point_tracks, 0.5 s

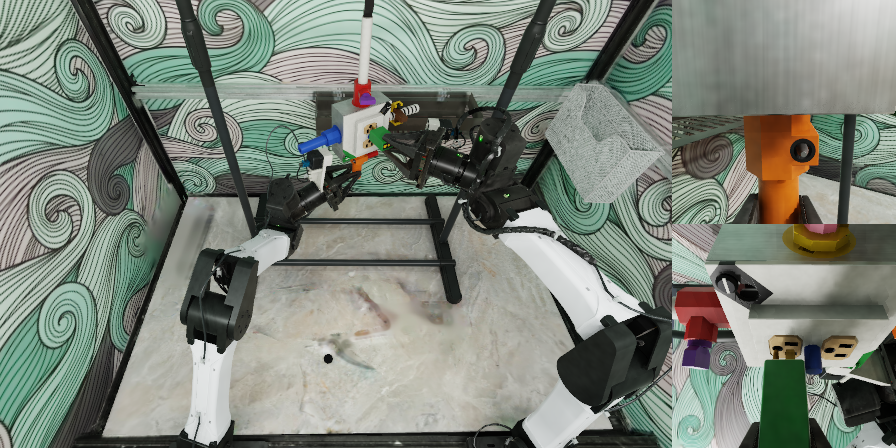R 101 -151 630, -87 -40 31, -1 62 78, 22. L 40 -123 785, 85 -52 10, 48 68 -55, 21. Camera 844, 1 -63 -78
0: (450.9, 166.1, 0.593)
1: (390.8, 135.1, 0.614)
2: (387.8, 153.0, 0.646)
10: (309.4, 197.7, 0.773)
11: (357.6, 176.8, 0.773)
12: (348.6, 166.4, 0.796)

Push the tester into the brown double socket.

0: (453.3, 165.7, 0.594)
1: (392.4, 139.4, 0.623)
2: (390.9, 147.9, 0.639)
10: (309.4, 197.7, 0.773)
11: (355.2, 174.0, 0.779)
12: (350.8, 169.0, 0.790)
